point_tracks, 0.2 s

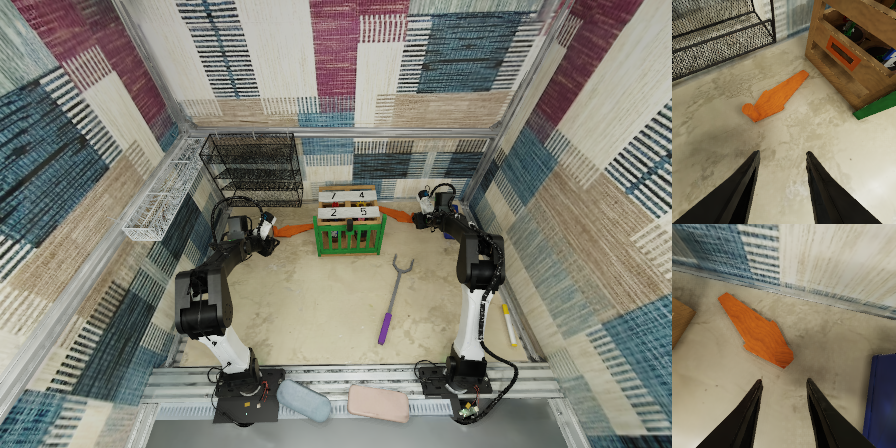R 354 -25 1094, -18 -6 98, 96 -22 16, 46. L -246 62 983, 36 -7 93, 87 40 -30, 47. Camera 897, -2 -64 -77
0: (434.4, 219.4, 0.976)
1: (411.8, 219.9, 1.089)
2: (425.7, 216.6, 1.100)
10: (251.1, 244.4, 0.871)
11: (278.9, 243.8, 0.972)
12: (265.1, 236.4, 0.993)

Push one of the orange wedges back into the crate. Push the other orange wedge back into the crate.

0: (434.4, 219.0, 0.976)
1: (411.8, 219.4, 1.089)
2: (425.9, 216.1, 1.099)
10: (247.5, 239.5, 0.892)
11: (275.5, 240.0, 0.992)
12: (262.4, 233.4, 1.014)
